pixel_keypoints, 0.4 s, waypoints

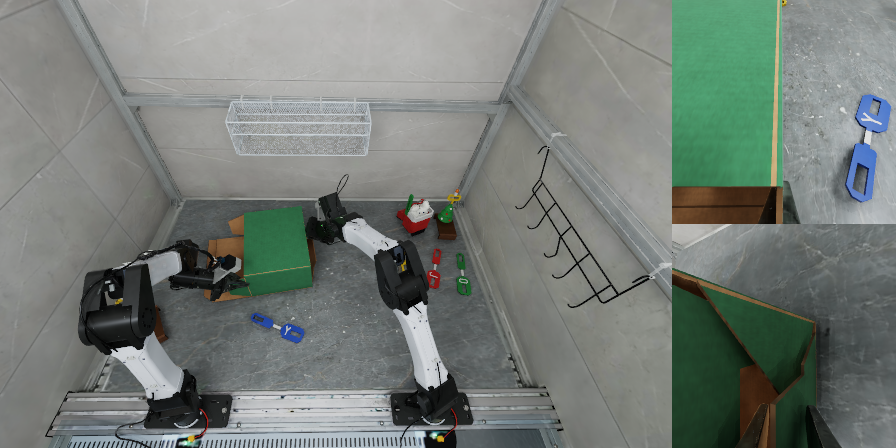R -98 33 1022, -61 16 77, 78 28 56, 24. L -273 180 880, 85 22 48, 17 74 -65, 2. Camera 876, 2 -65 -76

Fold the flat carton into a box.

R493499468468505471476509467 L369581507411594512411588505
